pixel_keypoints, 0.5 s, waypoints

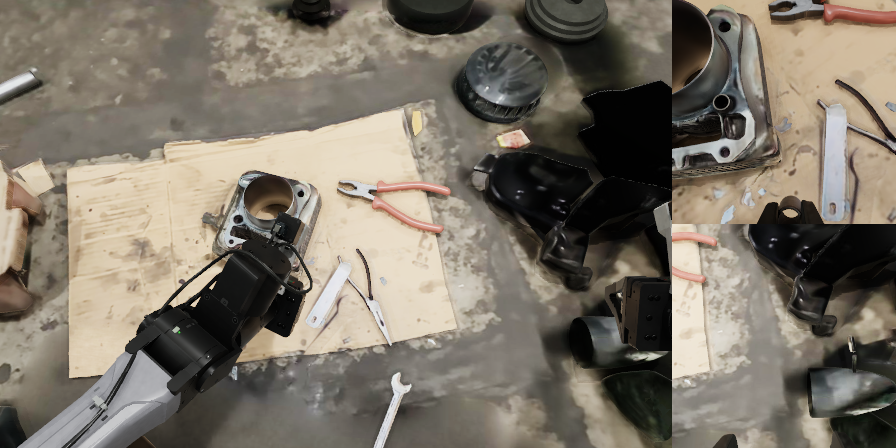R 332 77 573, -2 -13 99, 100 0 2, 49. L -69 75 724, 29 -22 93, 90 40 -19, 13. Camera 821, 0 -40 -91

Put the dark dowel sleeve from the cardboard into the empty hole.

R869657500766604500831604500 L333529537411525505405508506
